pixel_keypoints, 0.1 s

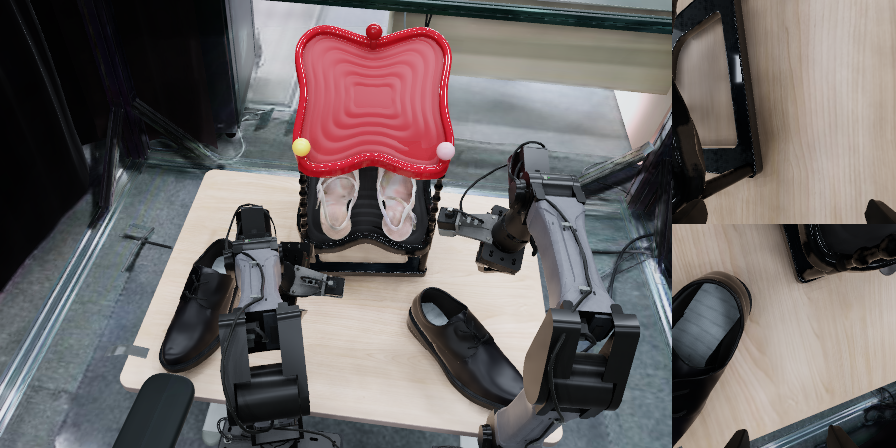R 263 55 1001, -14 39 91, 31 -85 42, 46. L -56 115 1077, 42 23 88, -17 97 -18, 92. Camera 974, 1 -68 -73

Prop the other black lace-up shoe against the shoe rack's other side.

R670513515640578511641532511 L425557490450628485461537497
